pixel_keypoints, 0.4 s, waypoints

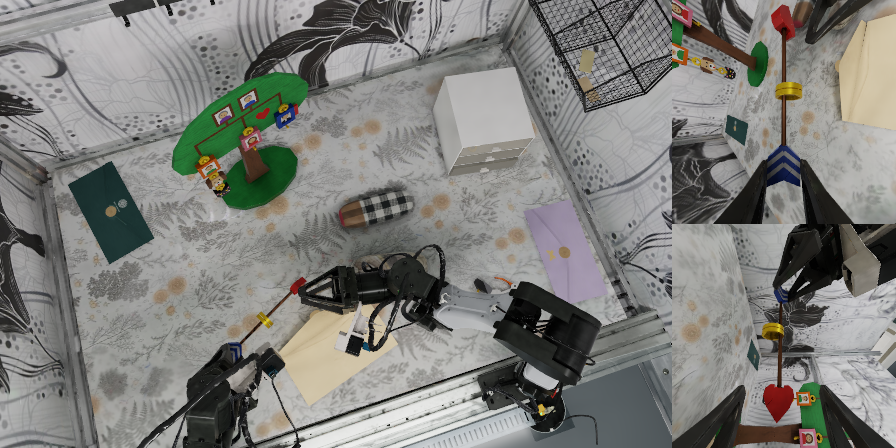R -50 127 931, -99 11 -5, 1 -31 -95, 76. L -180 228 893, -1 -47 88, 58 72 39, 31. Camera 1112, 0 -28 -96

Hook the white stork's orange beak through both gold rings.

R557592480490613485489595478 L383781500400704493392693507
